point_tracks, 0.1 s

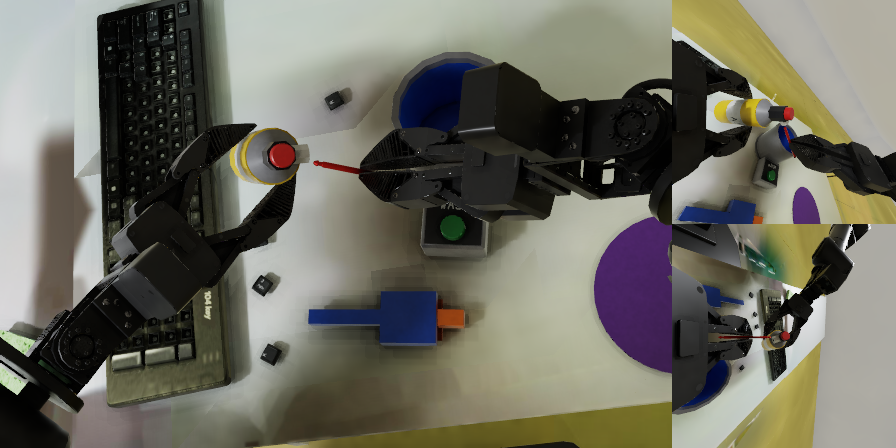R 31 -45 731, -73 1 69, 14 -98 16, 4. L -63 -66 793, 61 -66 44, 65 73 21, 50. Camera 849, -22 -29 -93
0: (490.6, 162.9, 0.648)
1: (370.0, 185.1, 0.729)
2: (373.7, 158.0, 0.733)
10: (180.3, 239.4, 0.740)
11: (293.6, 181.2, 0.800)
12: (243.4, 124.7, 0.786)

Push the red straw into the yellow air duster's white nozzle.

0: (489.6, 160.6, 0.647)
1: (369.1, 180.8, 0.728)
2: (372.1, 158.3, 0.731)
10: (180.1, 236.8, 0.738)
11: (278.7, 161.2, 0.793)
12: (258.9, 138.9, 0.787)
